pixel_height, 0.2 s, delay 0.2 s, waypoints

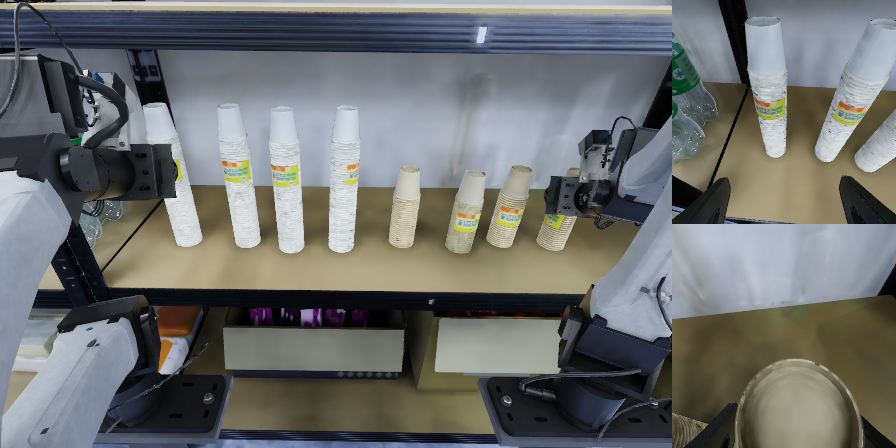R 449 321 610, 17 43 89, 98 -1 -19, 69. L -270 209 467, -7 39 92, 100 0 7, 78. Camera 430, 0 53 84, 100 -1 0

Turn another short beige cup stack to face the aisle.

R566199101499505501489 L145171221500501500501
